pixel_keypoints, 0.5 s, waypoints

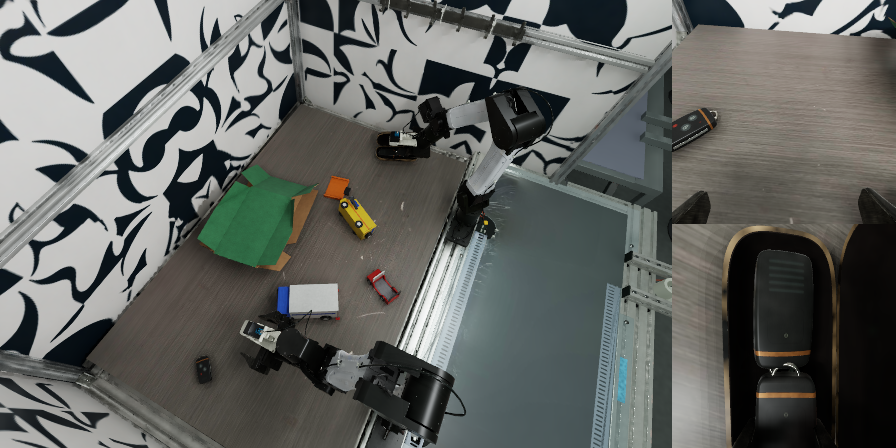R 257 -258 1211, -36 22 91, 5 -97 26, 31. L -203 279 838, -84 -9 54, 37 -82 44, 93. Camera 944, 0 -50 -87

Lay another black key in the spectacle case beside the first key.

R591371500571406499571382501
